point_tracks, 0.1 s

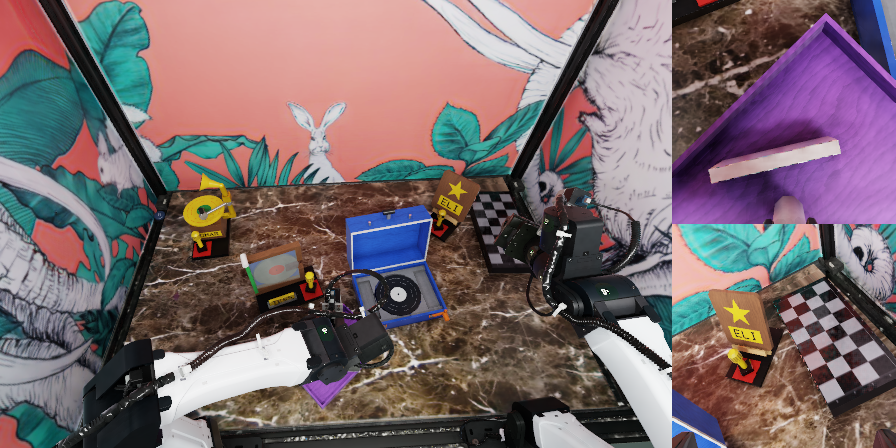R 368 14 676, 23 -35 91, 90 43 -7, 77. L -5 251 725, 1 20 98, 100 0 -1, 16. Camera 827, -1 -63 -78
0: (547.0, 258.9, 0.567)
1: (503.8, 220.4, 0.679)
2: (551.4, 242.0, 0.673)
10: (332.1, 355.3, 0.608)
11: (342.1, 345.9, 0.725)
12: (324.7, 345.8, 0.725)

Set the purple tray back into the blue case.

0: (547.0, 258.8, 0.567)
1: (503.7, 220.3, 0.679)
2: (551.4, 242.0, 0.673)
10: (340.1, 336.0, 0.591)
11: (347.2, 329.4, 0.708)
12: (337.3, 328.7, 0.709)
